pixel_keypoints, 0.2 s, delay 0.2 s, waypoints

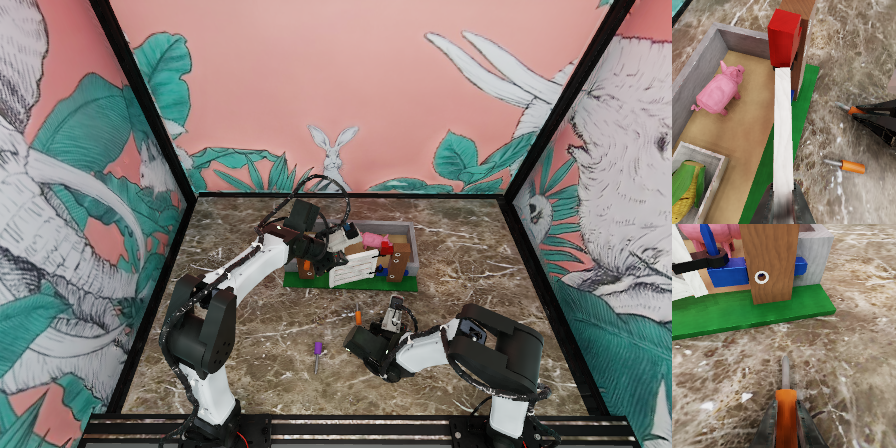R 154 260 913, 25 -32 91, 96 20 -20, 14. L 20 95 872, 69 29 67, 27 75 -61, 12. Camera 884, 1 -64 -77

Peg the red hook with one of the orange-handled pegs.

R564654433555609441563611449 L474537501508559504507549496
